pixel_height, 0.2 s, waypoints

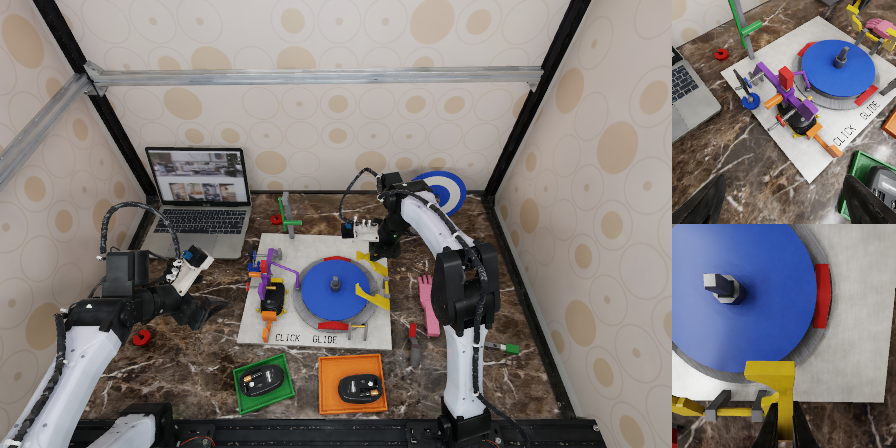R 99 765 541, -29 96 2, 4 0 100, 10. L -277 689 390, 51 67 54, 73 0 -68, 90. Camera 879, 0 76 65, 100 0 0

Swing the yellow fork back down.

R365260086498501482497 L209292190500500500499
